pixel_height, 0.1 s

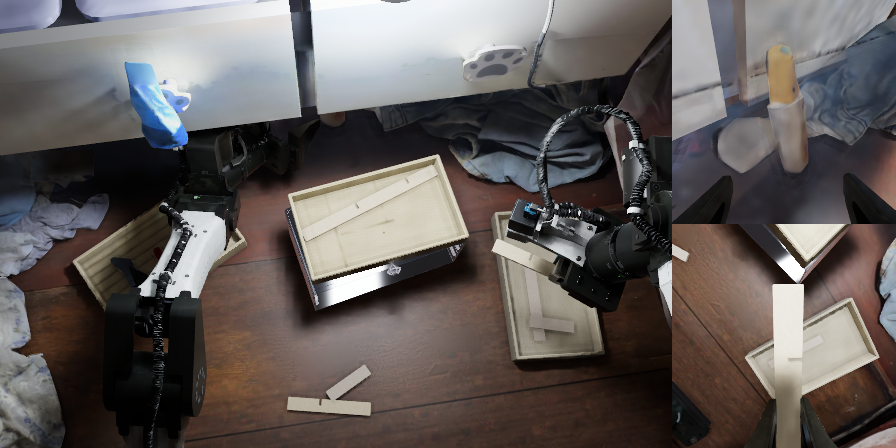R 275 762 201, -23 97 10, 44 1 90, 17. L -65 874 478, 61 29 74, 79 -17 -59, 77. Camera 967, 0 95 32, 100 0 0

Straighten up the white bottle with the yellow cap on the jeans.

R560271205500500500494 L302115078495495500501
